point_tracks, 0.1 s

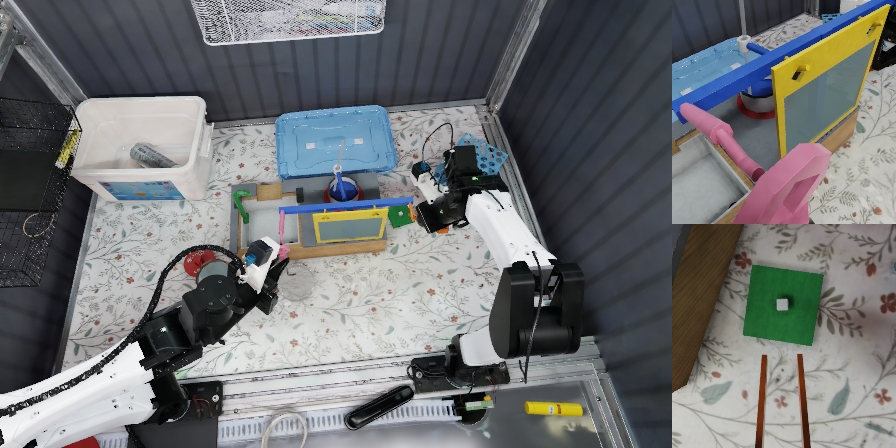R 208 -14 923, -20 17 96, 89 -38 25, 30. L -105 70 758, 56 -52 64, 79 56 -24, 14. Camera 923, -2 -46 -89
0: (451.1, 207.2, 0.807)
1: (417.1, 222.2, 0.916)
2: (435.3, 214.0, 0.929)
10: (234.9, 301.8, 0.681)
11: (287.4, 266.0, 0.754)
12: (273.9, 255.7, 0.762)

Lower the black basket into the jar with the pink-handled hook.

0: (442.6, 198.7, 0.826)
1: (413.7, 215.8, 0.938)
2: (431.8, 207.0, 0.948)
10: (234.9, 301.7, 0.681)
11: (284.6, 263.9, 0.756)
12: (276.6, 257.7, 0.761)
